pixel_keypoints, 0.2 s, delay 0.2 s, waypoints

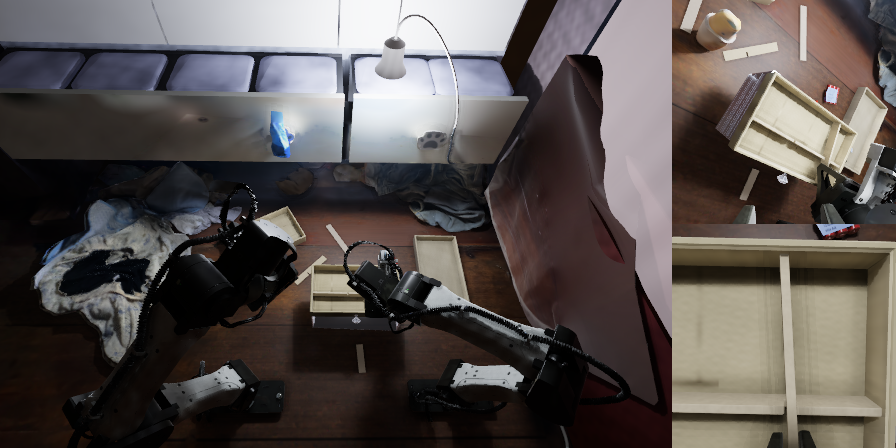R 113 184 848, -1 16 99, 100 -1 1, 8. L -101 94 666, 23 3 97, 74 -65 -16, 32. Camera 943, 2 -56 -83

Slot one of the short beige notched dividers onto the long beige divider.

R552615498540611499548612499 L419586501458558500436587501
